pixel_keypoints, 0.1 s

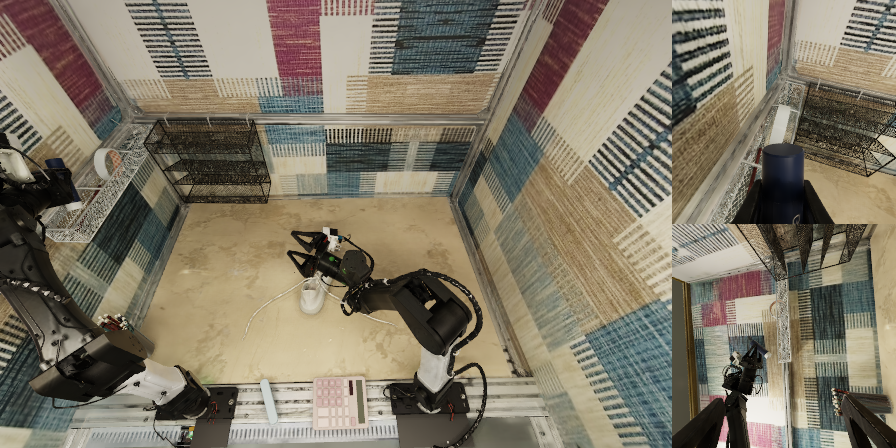R -116 58 780, -88 -46 13, -24 66 71, 85. L -589 -103 601, -23 -56 80, 96 -25 10, 28. Camera 884, -1 -63 -78

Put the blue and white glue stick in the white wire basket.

R496562500461515504456547497 L156461473211410469192414472
